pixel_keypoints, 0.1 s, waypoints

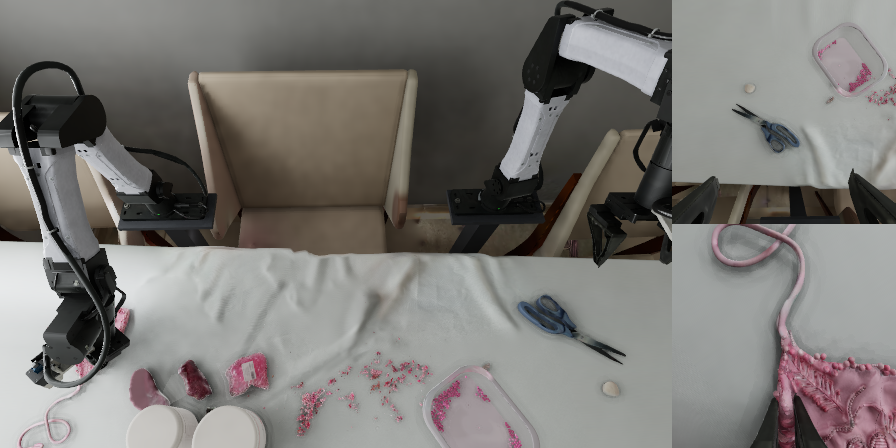R -469 274 788, -31 77 56, -81 -52 27, 9. L 432 47 578, 0 85 53, -100 0 1, 92. Camera 842, 0 -47 -88

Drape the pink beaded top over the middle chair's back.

R263638459256702455250692449 L831437500
